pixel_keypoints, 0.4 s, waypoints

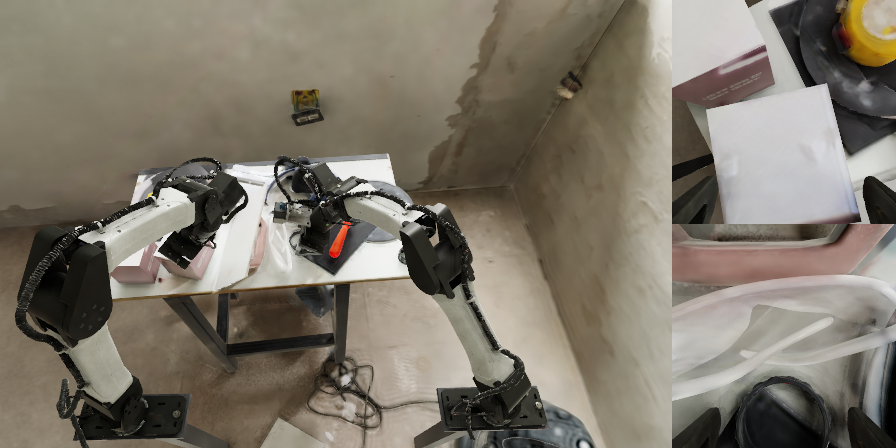R -91 37 994, -56 46 68, 3 -82 58, 81. L -341 40 886, -51 27 82, 44 -74 52, 94. Camera 863, 1 -56 -83

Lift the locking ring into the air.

R490488499463545502466500498 L362502487367491491335552491
